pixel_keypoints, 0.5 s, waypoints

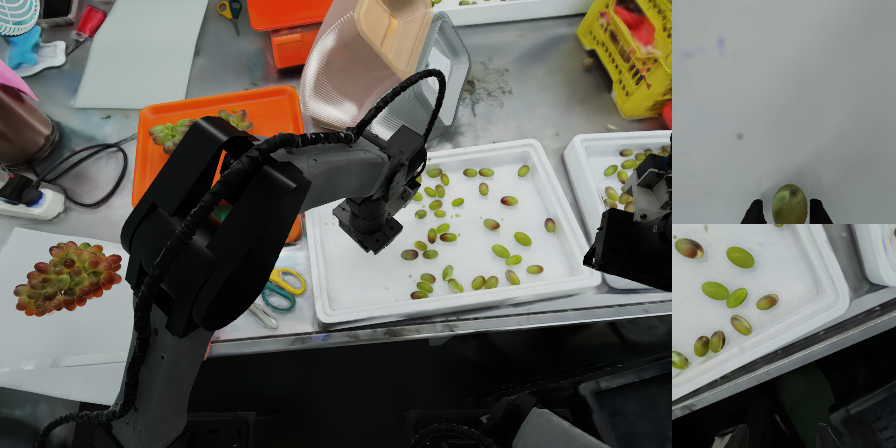R 340 50 474, 9 29 95, 94 30 -18, 34. L 52 30 675, 3 44 90, 68 65 -34, 25. Camera 654, -4 -43 -90

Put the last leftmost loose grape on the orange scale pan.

R842524500745549500791570500 L532474487536532492522513486
